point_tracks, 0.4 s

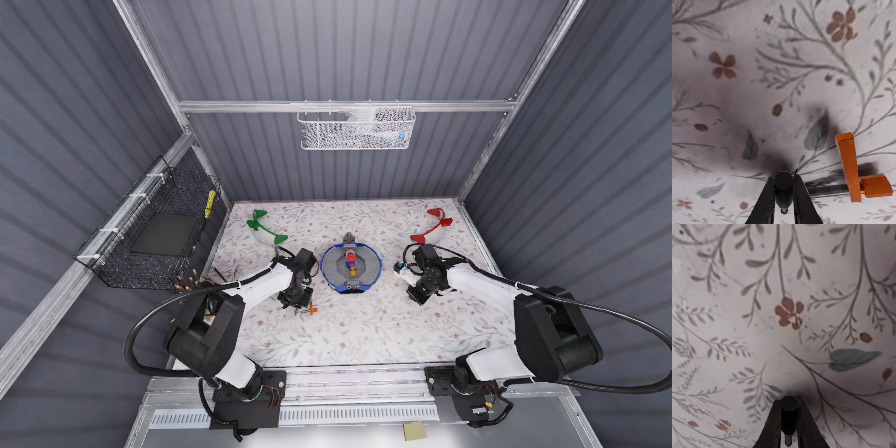R 275 256 796, -12 55 82, 74 -51 44, 12. L -131 279 777, 0 65 76, 97 19 -16, 11. Camera 792, -1 -64 -77
0: (428.1, 284.6, 0.698)
1: (410.2, 298.5, 0.789)
2: (415.4, 292.8, 0.803)
10: (293.5, 289.6, 0.685)
11: (302.6, 305.2, 0.774)
12: (294.1, 303.0, 0.779)

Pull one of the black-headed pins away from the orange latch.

0: (431.1, 280.4, 0.675)
1: (413.8, 295.4, 0.767)
2: (416.1, 290.8, 0.778)
10: (288.3, 292.9, 0.621)
11: (297.2, 309.4, 0.711)
12: (291.9, 306.6, 0.716)
